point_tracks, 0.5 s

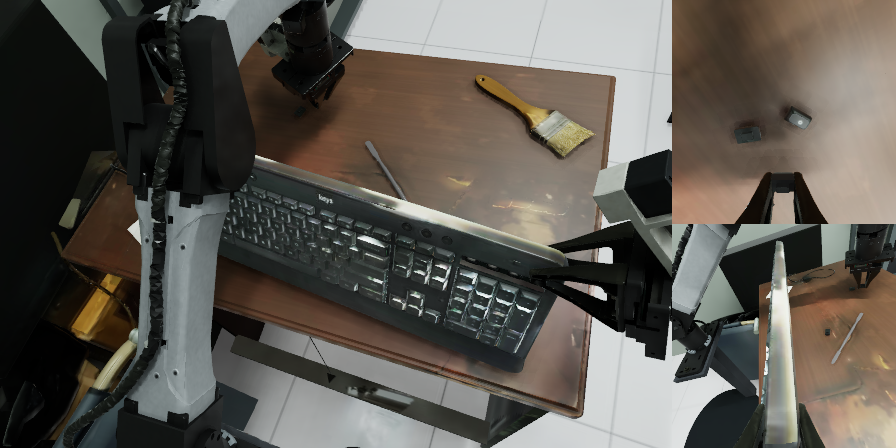R 183 37 406, -80 -9 59, 47 -70 54, 23. L -25 -194 724, 8 35 93, 69 -70 20, 17. Camera 570, -17 -46 -87
0: (729.4, 290.5, 0.335)
1: (542.8, 285.9, 0.394)
2: (554.1, 248.7, 0.418)
10: (309.1, 42.1, 0.612)
11: (328.2, 89.8, 0.727)
12: (311.6, 105.3, 0.720)

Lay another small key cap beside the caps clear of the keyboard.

0: (729.4, 290.9, 0.335)
1: (544.2, 281.3, 0.397)
2: (552.8, 253.3, 0.415)
10: (312.8, 52.7, 0.626)
11: (331.9, 96.3, 0.744)
12: (309.2, 117.3, 0.732)
